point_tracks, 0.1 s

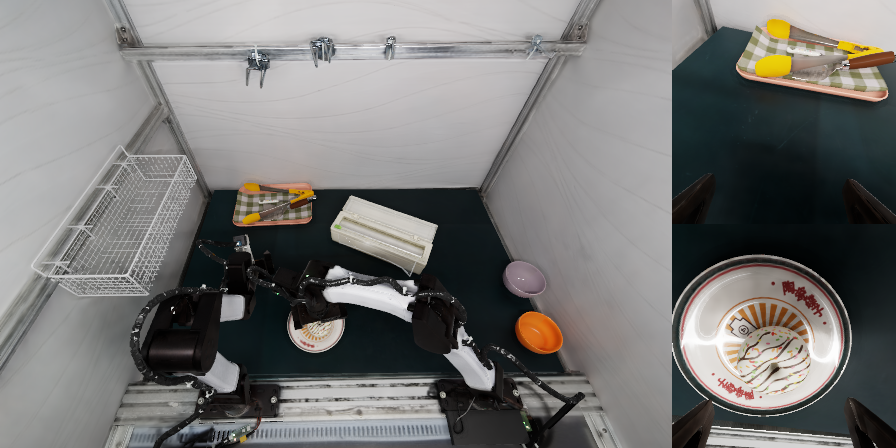R -43 261 810, 2 57 82, 97 -20 12, 92. L -266 105 931, -12 -40 91, 98 -17 6, 92. Camera 880, 0 -62 -78
0: (317.4, 303.1, 0.711)
1: (300.6, 323.0, 0.803)
2: (339.9, 313.3, 0.816)
10: (247.0, 278.4, 0.822)
11: (270.2, 254.0, 0.934)
12: (235.2, 260.1, 0.928)

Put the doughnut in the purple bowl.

0: (316.7, 305.7, 0.746)
1: (300.1, 327.4, 0.832)
2: (338.1, 318.3, 0.847)
